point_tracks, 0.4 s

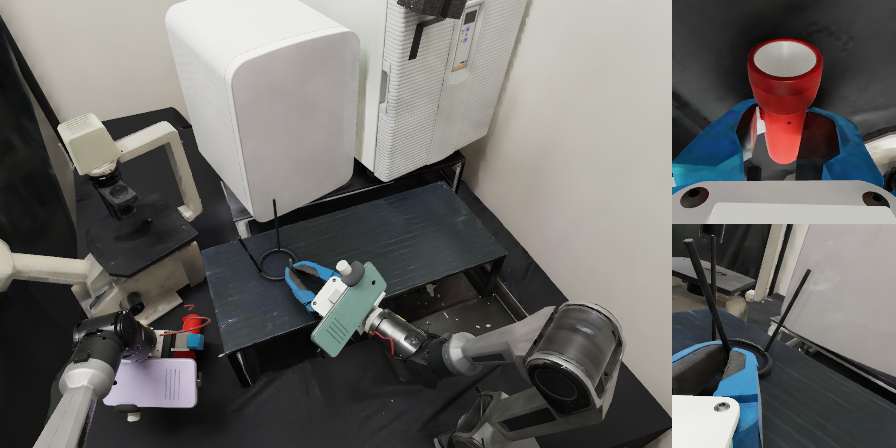R -78 91 824, -73 -47 50, 63 -74 24, 5. L -307 245 895, -1 35 94, -100 2 -2, 26. Camera 839, 0 -69 -73
0: (341.3, 306.6, 0.765)
1: (290.8, 276.4, 0.821)
2: (299.3, 266.5, 0.827)
10: (167.9, 335.6, 0.782)
11: (177.1, 342.0, 0.894)
12: (199.6, 341.5, 0.895)

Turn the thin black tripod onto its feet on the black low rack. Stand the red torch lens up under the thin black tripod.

0: (352.8, 285.2, 0.731)
1: (303.8, 251.8, 0.794)
2: (310.9, 243.6, 0.797)
10: (156.6, 328.7, 0.721)
11: (175.4, 331.5, 0.836)
12: (185.7, 332.0, 0.836)
